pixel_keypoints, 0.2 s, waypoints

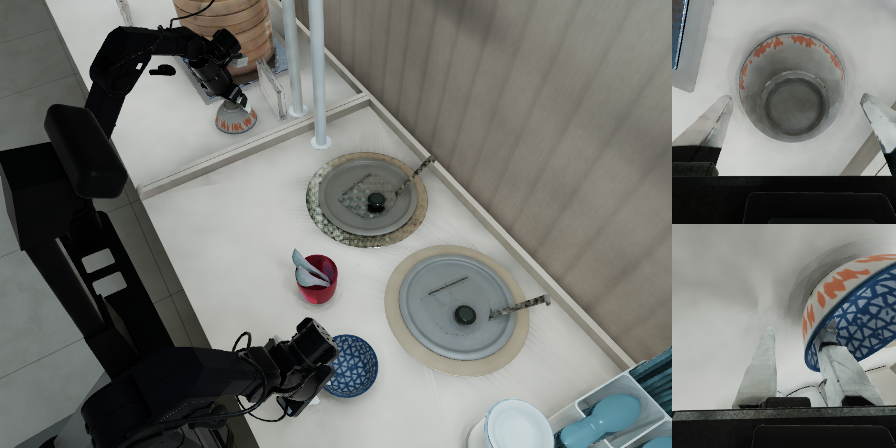R -24 307 856, 38 42 82, 66 -74 7, 29. L -286 -336 1284, 20 30 93, 82 46 -33, 101. Camera 920, -1 -57 -82

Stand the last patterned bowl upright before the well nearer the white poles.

R454731489475762490495728490 L379294514414342513382319512
